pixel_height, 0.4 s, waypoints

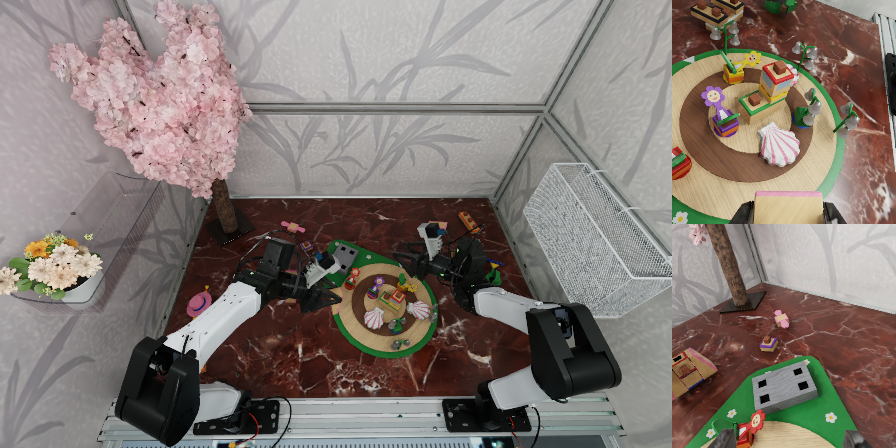R 188 711 502, -78 19 59, 62 23 75, 55. L 2 714 369, 87 49 8, 22 -25 -94, 31. Camera 882, 0 77 64, 100 0 0

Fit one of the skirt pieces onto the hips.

R385280181533442508501 L342288212540524475469
